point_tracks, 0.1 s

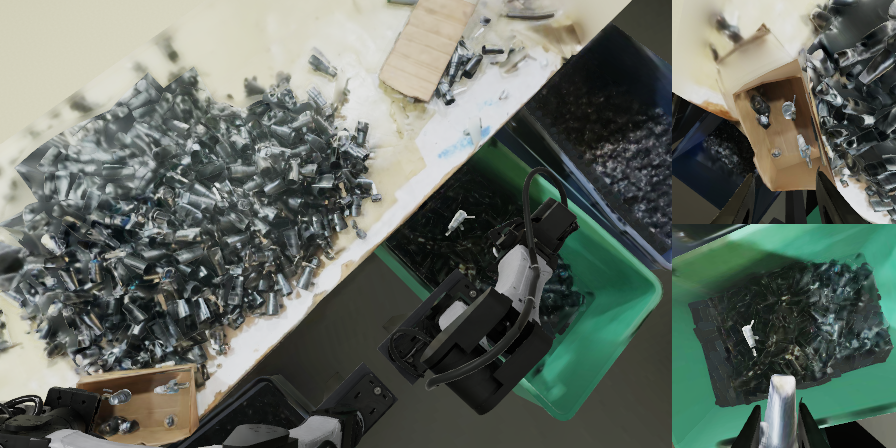R 355 42 1009, 26 -2 97, 45 89 -10, 23. L -381 290 750, -21 18 96, 19 -96 22, 42. Camera 993, 0 -21 -98
0: (517.7, 249.4, 0.893)
1: (506.9, 235.5, 1.011)
2: (517.2, 254.6, 1.007)
10: (55.0, 436.5, 0.634)
11: (87.5, 396.4, 0.756)
12: (75.1, 439.6, 0.743)

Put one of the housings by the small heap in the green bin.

0: (513.8, 253.5, 0.904)
1: (502.2, 239.8, 1.023)
2: (511.6, 256.8, 1.020)
10: (54.9, 436.5, 0.634)
11: (87.3, 396.4, 0.756)
12: (74.9, 439.6, 0.743)
